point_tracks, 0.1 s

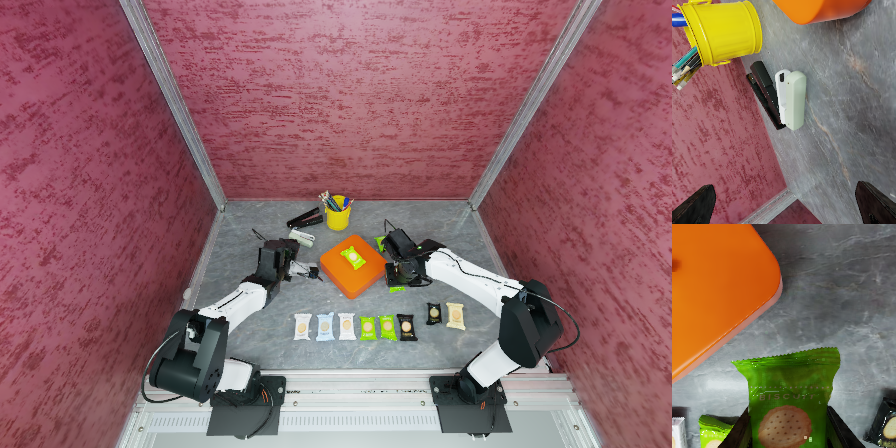R 195 182 876, -3 42 91, 100 -1 4, 41. L -153 99 916, 14 -28 95, -27 91 30, 91. Camera 893, 1 -64 -77
0: (406.2, 270.6, 0.767)
1: (386.9, 280.4, 0.875)
2: (405.7, 280.1, 0.877)
10: (278.6, 268.7, 0.801)
11: (287.1, 267.6, 0.932)
12: (294.4, 238.6, 0.899)

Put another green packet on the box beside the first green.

0: (409.8, 270.9, 0.753)
1: (390.9, 282.1, 0.860)
2: (409.4, 281.5, 0.861)
10: (278.6, 268.7, 0.802)
11: (287.1, 267.7, 0.933)
12: (294.5, 238.5, 0.899)
